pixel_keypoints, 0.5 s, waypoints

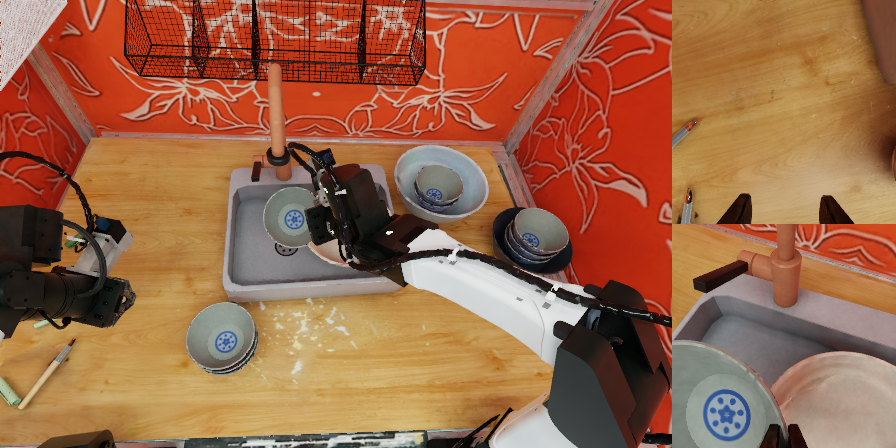R -30 -33 674, -40 -28 87, 89 -34 30, 6. L -351 117 583, 3 21 98, 98 21 -7, 38. Camera 717, 7 -56 -83

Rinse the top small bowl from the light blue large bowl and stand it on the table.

R506524500476456459486449451 L227607500301616500266603500
